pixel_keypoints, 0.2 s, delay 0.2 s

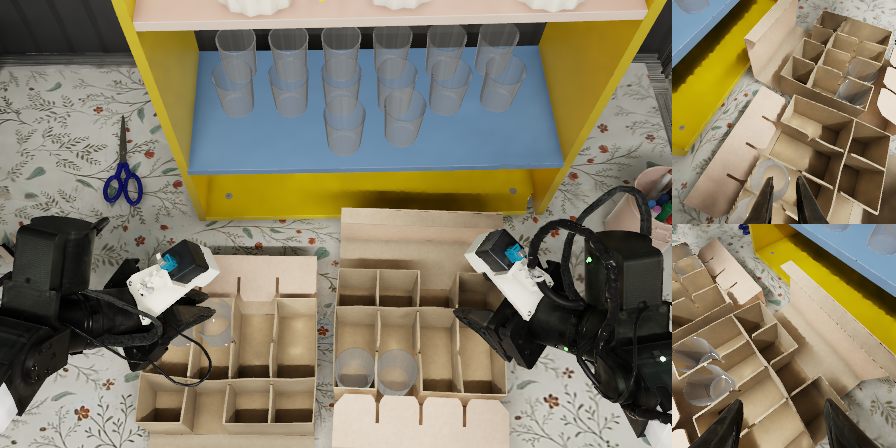R 164 83 753, -61 -15 78, 61 -71 35, 57. L -155 94 743, 67 -1 75, 44 81 -38, 15. Camera 869, 0 -46 -89

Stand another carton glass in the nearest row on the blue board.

R701689530597724510611637513 L263666583361686562357652561
